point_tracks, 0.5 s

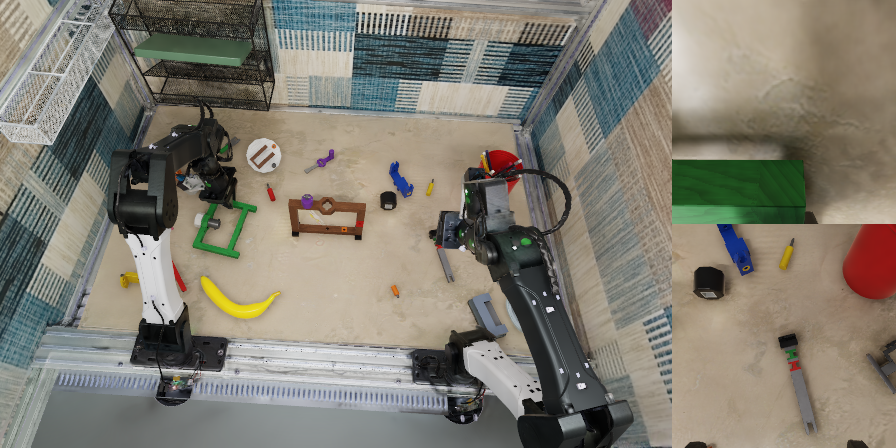R 247 2 833, 1 -15 99, 100 6 0, 62. L -280 -57 1092, 16 52 84, 22 -85 49, 14. Camera 946, 2 -49 -87
0: (477.9, 235.4, 0.715)
1: (438.0, 223.7, 0.833)
2: (478.4, 226.1, 0.833)
10: (211.6, 174.3, 0.991)
11: (232.5, 197.4, 1.100)
12: (228.1, 207.9, 1.083)

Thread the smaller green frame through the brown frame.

0: (477.9, 235.6, 0.715)
1: (437.7, 223.9, 0.833)
2: (478.6, 226.2, 0.833)
10: (209.7, 167.4, 0.957)
11: (230.7, 193.7, 1.063)
12: (227.7, 200.0, 1.054)
